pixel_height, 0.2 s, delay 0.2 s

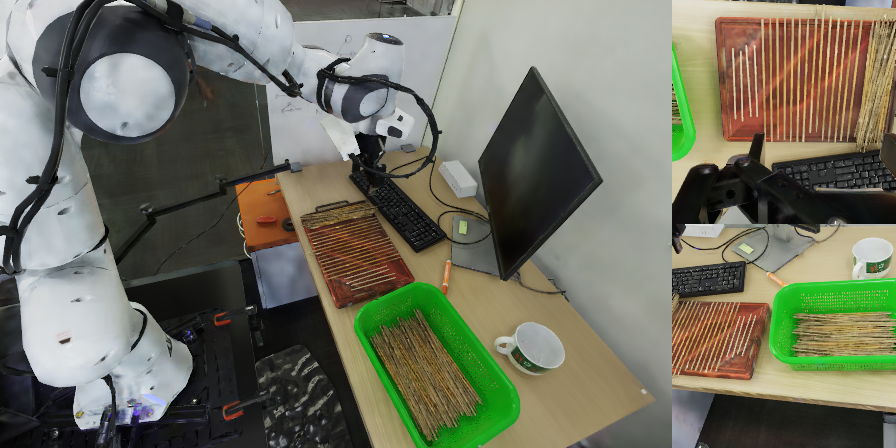R 101 545 641, -1 100 0, -36 -1 93, 88. Camera 875, 4 74 67, 100 -6 0

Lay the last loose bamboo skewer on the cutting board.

done
